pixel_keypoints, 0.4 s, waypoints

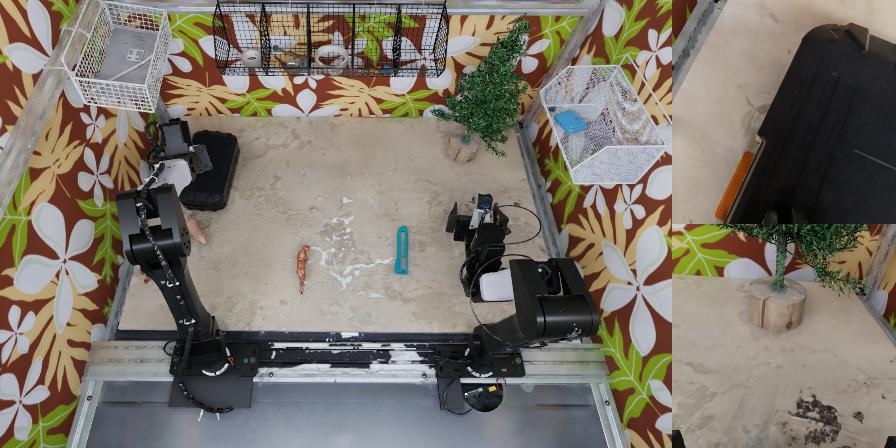R 352 -40 1013, 18 -73 66, 98 9 -17, 91. L -396 -178 1112, -22 -22 95, 95 -27 16, 3. Camera 980, 0 -48 -88

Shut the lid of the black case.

R640531500616474500661479500 L352415511363407510357408512
